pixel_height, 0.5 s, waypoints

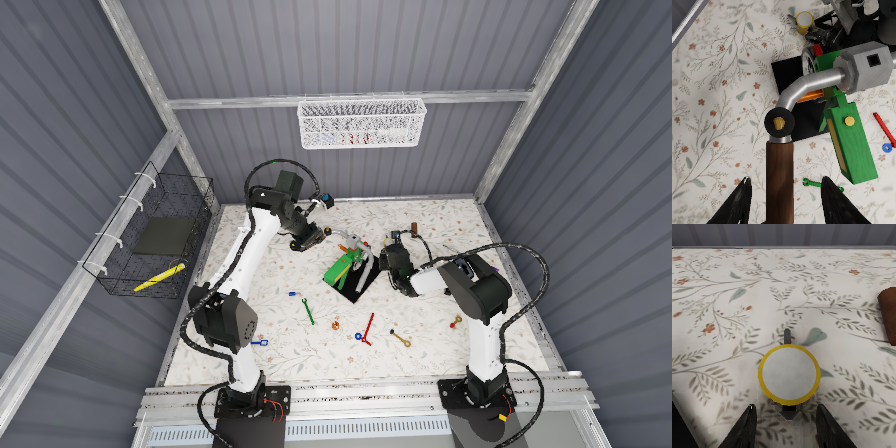R 191 876 589, -3 49 87, 100 0 4, 42. L -69 650 496, 41 86 29, 57 0 -82, 49. Camera 898, -1 77 64, 100 1 0

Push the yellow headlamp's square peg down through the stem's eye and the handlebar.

R388249015500498500499 L315235248500500500501
